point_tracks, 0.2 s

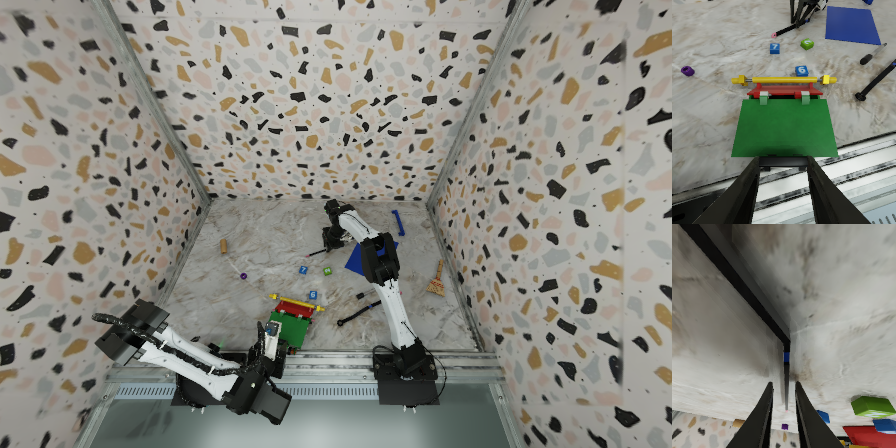R -39 104 1029, -33 60 73, 38 79 -48, 22. L -175 360 711, 17 -15 97, 97 20 -14, 47. Camera 872, 4 -64 -76
0: (336.3, 231.9, 0.942)
1: (325.5, 243.7, 1.039)
2: (328.9, 251.8, 1.018)
10: (259.1, 373.4, 0.594)
11: (288.8, 345.8, 0.707)
12: (268.0, 339.9, 0.716)

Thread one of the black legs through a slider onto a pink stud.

0: (336.1, 231.9, 0.939)
1: (325.5, 244.1, 1.035)
2: (329.0, 252.1, 1.015)
10: (259.2, 373.4, 0.594)
11: (281.9, 343.8, 0.710)
12: (274.9, 341.9, 0.713)
